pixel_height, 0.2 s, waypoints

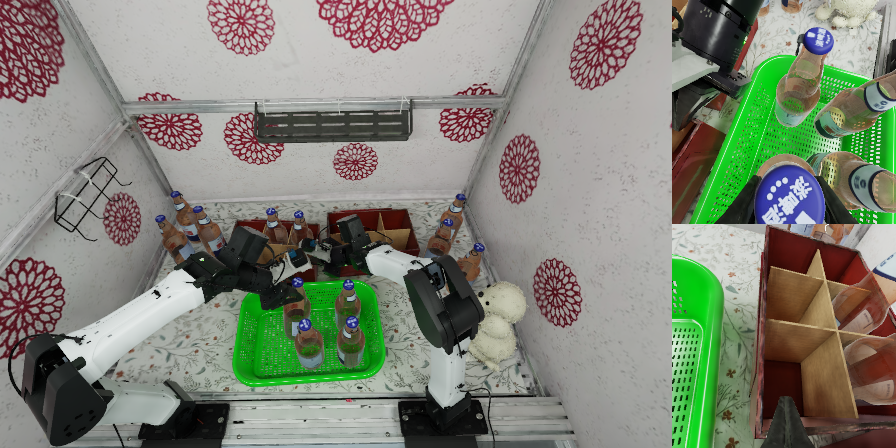R -82 731 506, -81 55 22, 9 -25 96, 0. L -102 650 363, 67 72 16, 32 -8 -95, 39. Camera 865, -1 74 67, 100 1 0

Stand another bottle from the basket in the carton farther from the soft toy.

R312265124496501497500 L295271284513500487461
